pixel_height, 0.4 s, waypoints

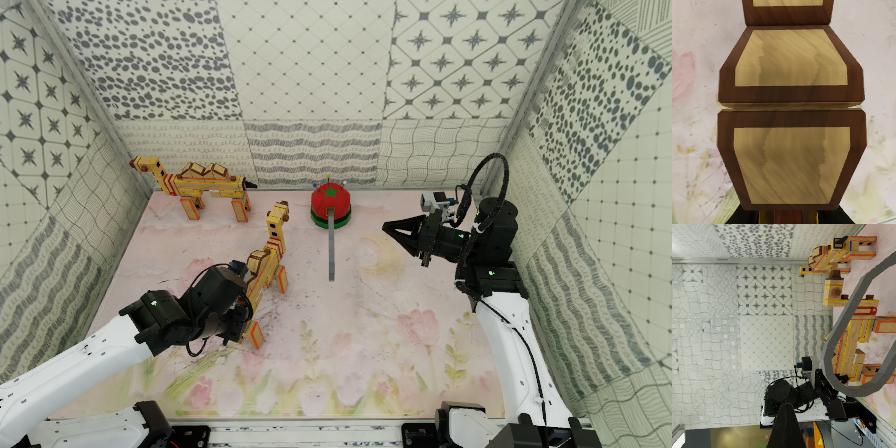R 98 514 411, -92 6 38, 6 100 -1, 0. L -216 709 324, 14 87 47, 96 1 -30, 31. Camera 869, 0 77 63, 100 0 0

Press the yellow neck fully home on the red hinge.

R389228354500500500500 L240315162500502495469
